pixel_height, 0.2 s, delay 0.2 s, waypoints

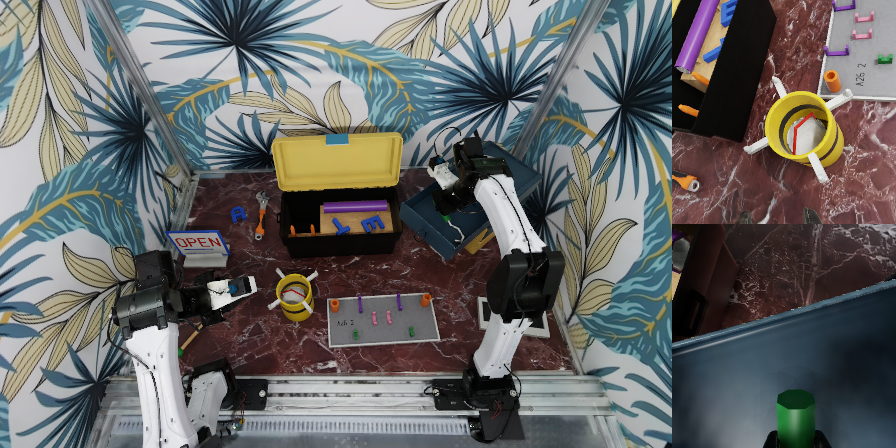R 266 781 580, -15 93 33, 92 1 40, 15. L -216 711 309, 61 65 46, 26 38 -89, 24. Camera 974, -2 83 56, 100 2 0

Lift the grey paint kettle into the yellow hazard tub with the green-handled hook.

R441212178496499501485 L243292263500500500501
